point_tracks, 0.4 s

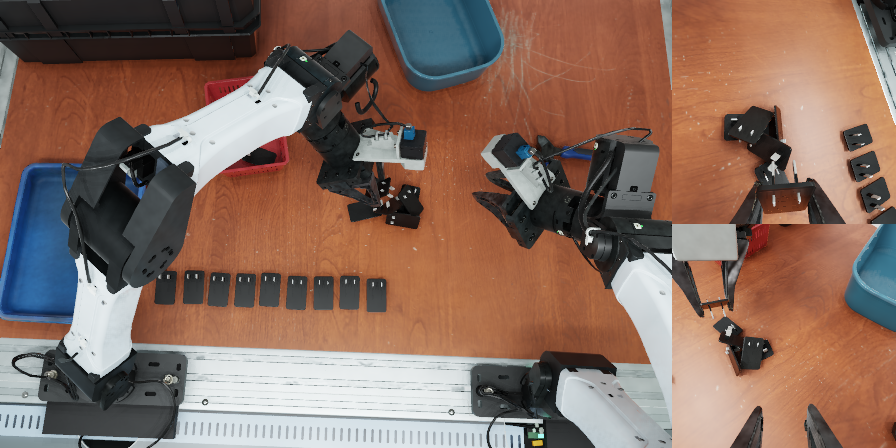R 207 -48 777, -60 -28 75, 62 -75 21, 31. L 57 -48 817, 53 54 66, -24 84 -49, 28. Camera 855, 2 -26 -96
0: (567.3, 212.5, 0.688)
1: (477.3, 202.7, 0.772)
2: (498.4, 175.0, 0.783)
10: (331.0, 136.9, 0.738)
11: (372.0, 204.4, 0.805)
12: (379.0, 177.1, 0.829)

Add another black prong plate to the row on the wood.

0: (559.9, 207.6, 0.710)
1: (463.3, 205.2, 0.770)
2: (474.5, 170.8, 0.774)
10: (320.8, 140.3, 0.749)
11: (385.0, 198.6, 0.788)
12: (385.4, 178.2, 0.817)
